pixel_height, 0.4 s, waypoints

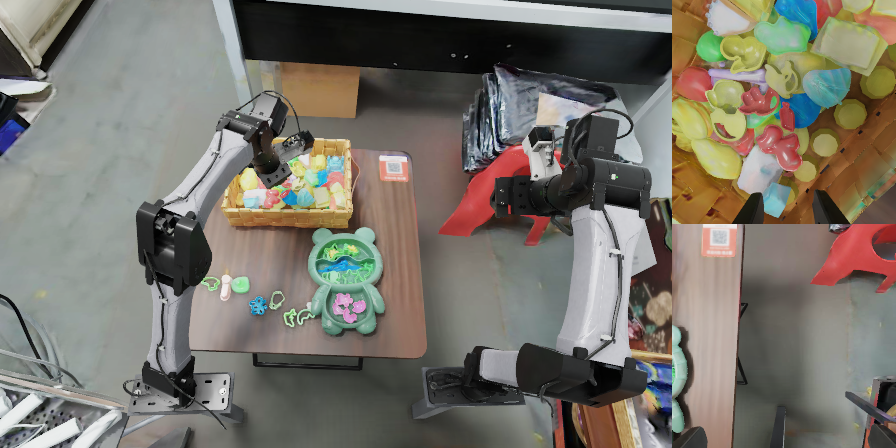R 353 619 410, -1 88 48, 100 1 1, 92. L -124 779 575, 12 95 29, 57 18 -80, 30. Camera 933, 2 87 50, 100 -2 0

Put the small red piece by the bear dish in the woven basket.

R519200314500500500501 L276173167502500499501
